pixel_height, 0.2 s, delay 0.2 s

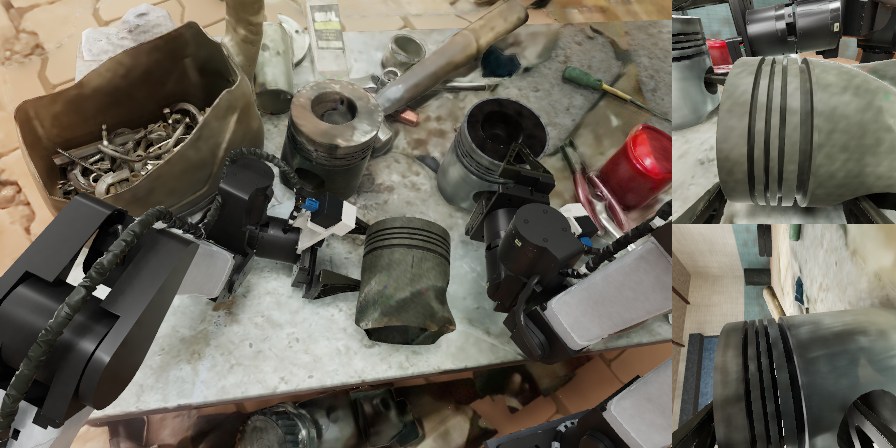R 307 525 383, 18 14 97, -2 99 -14, 87. L 120 594 276, 99 11 -10, -10 -1 -99, 82. Camera 634, 12 87 48, 99 -14 0

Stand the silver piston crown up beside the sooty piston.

R502165112504493499501 L375254045501498498501
